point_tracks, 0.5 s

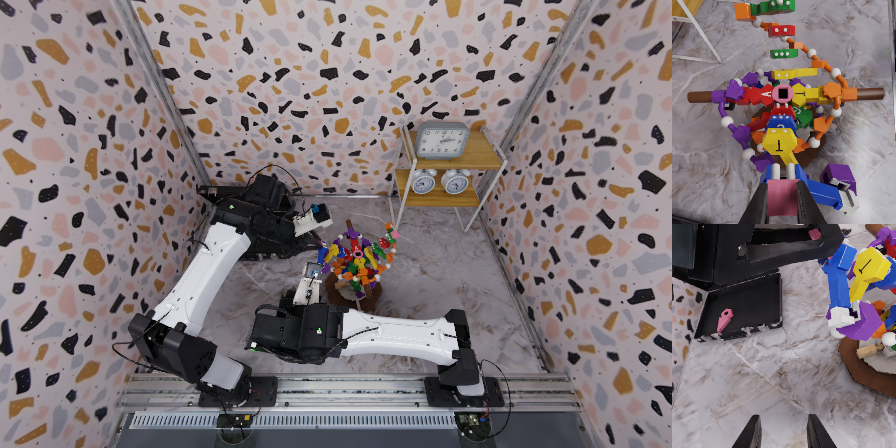R -86 163 661, -16 -30 94, 95 22 23, 27. L -49 49 709, 69 30 66, 20 79 -58, 19. Camera 879, 2 -64 -77
0: (302.5, 324.8, 0.548)
1: (290.4, 290.9, 0.655)
2: (309.5, 294.1, 0.666)
10: (277.9, 229.6, 0.631)
11: (318.2, 249.6, 0.698)
12: (315.7, 236.9, 0.721)

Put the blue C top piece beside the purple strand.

0: (302.5, 324.8, 0.548)
1: (290.2, 290.9, 0.655)
2: (309.7, 294.1, 0.666)
10: (279.5, 225.3, 0.639)
11: (318.3, 244.3, 0.709)
12: (317.2, 238.0, 0.721)
